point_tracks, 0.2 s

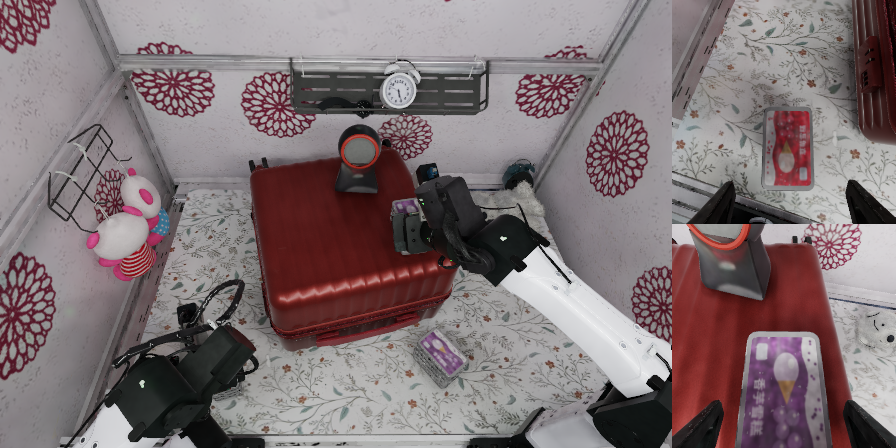R 155 -3 738, -16 -18 97, 98 -16 13, 87. L -232 249 696, -20 8 98, 95 -23 21, 78. Camera 879, 1 -64 -77
0: (444.0, 235.5, 0.621)
1: (390.0, 226.8, 0.731)
2: (443.1, 217.8, 0.745)
10: (198.2, 382.6, 0.579)
11: (235.6, 352.9, 0.707)
12: (180.3, 369.6, 0.686)

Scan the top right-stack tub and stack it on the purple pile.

0: (443.8, 235.6, 0.621)
1: (399.3, 225.2, 0.733)
2: (434.0, 219.4, 0.742)
10: (198.2, 382.6, 0.579)
11: (235.9, 352.7, 0.707)
12: (180.0, 369.6, 0.686)
